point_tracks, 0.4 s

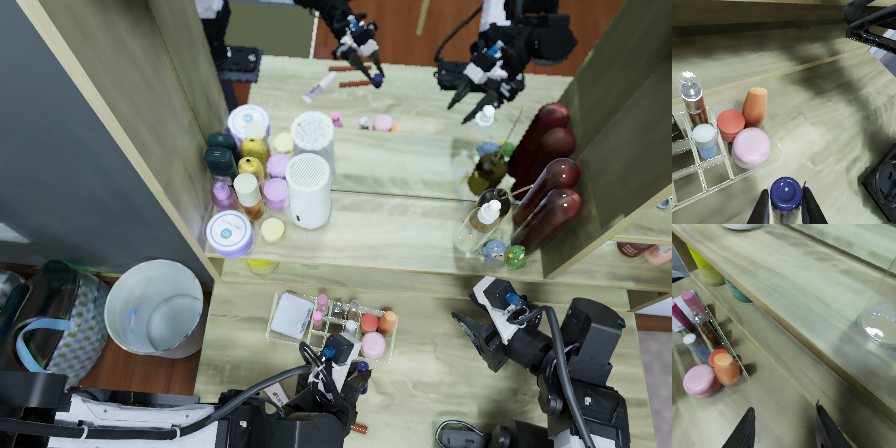R 206 133 757, -59 -38 71, 74 -62 28, 37. L 36 231 751, 66 -27 70, 74 42 -53, 19. Camera 896, 1 -40 -92
0: (534.5, 352.3, 0.672)
1: (455.1, 320.7, 0.749)
2: (478.9, 296.7, 0.765)
10: (304.9, 415.0, 0.667)
11: (368.9, 379.9, 0.741)
12: (350.1, 365.4, 0.761)

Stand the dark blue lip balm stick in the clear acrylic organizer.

0: (534.6, 352.4, 0.672)
1: (455.1, 320.7, 0.749)
2: (479.0, 296.6, 0.765)
10: (299.9, 407.1, 0.707)
11: (354.5, 352.5, 0.768)
12: (341.7, 342.2, 0.774)
